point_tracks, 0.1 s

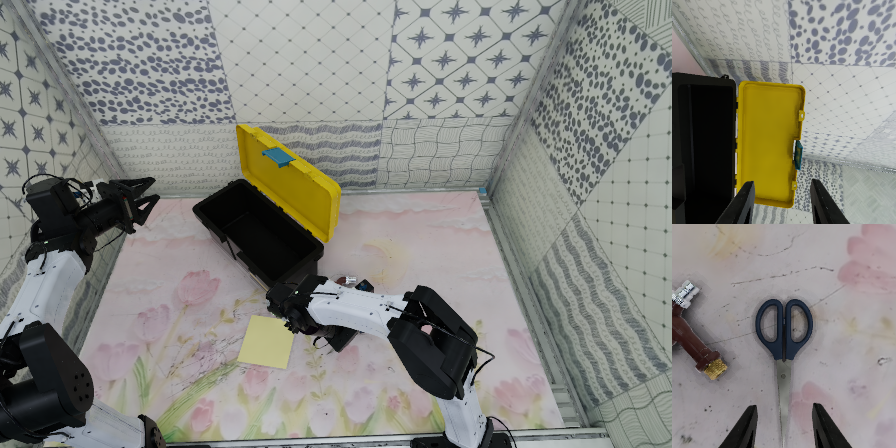R 26 237 859, 39 31 87, 64 59 -50, 39. L -403 -73 806, 48 -52 71, 8 -78 -62, 41. Camera 893, 0 -63 -78
0: (325.7, 322.6, 0.755)
1: (338.9, 317.5, 0.874)
2: (355.8, 336.1, 0.845)
10: (98.7, 218.6, 0.721)
11: (147.0, 178.6, 0.787)
12: (153.4, 202.0, 0.825)

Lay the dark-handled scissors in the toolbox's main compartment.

0: (325.2, 322.7, 0.757)
1: (338.3, 317.2, 0.876)
2: (355.3, 336.0, 0.847)
10: (98.5, 218.1, 0.721)
11: (146.5, 177.9, 0.787)
12: (153.0, 201.4, 0.825)
